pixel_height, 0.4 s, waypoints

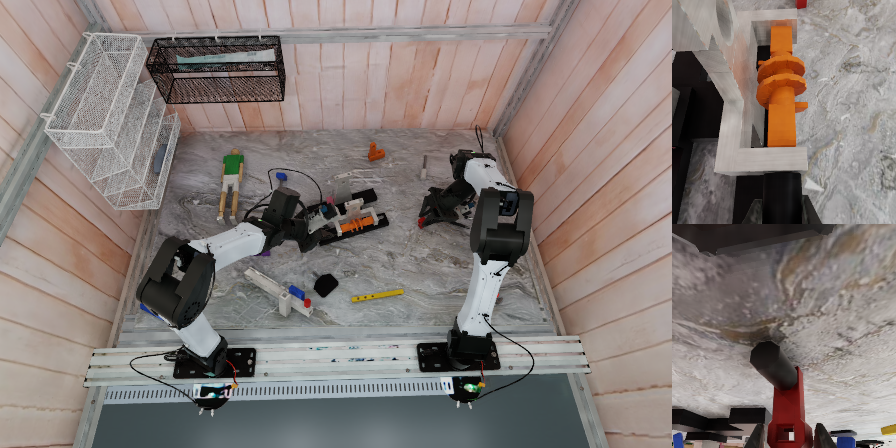R 250 922 532, -49 87 -11, 20 0 -98, 28. L -32 881 468, 72 64 26, 30 5 -95, 20. Camera 966, -1 87 49, 100 1 0

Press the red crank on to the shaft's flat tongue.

R423219044501487500499 L328233085500500500480
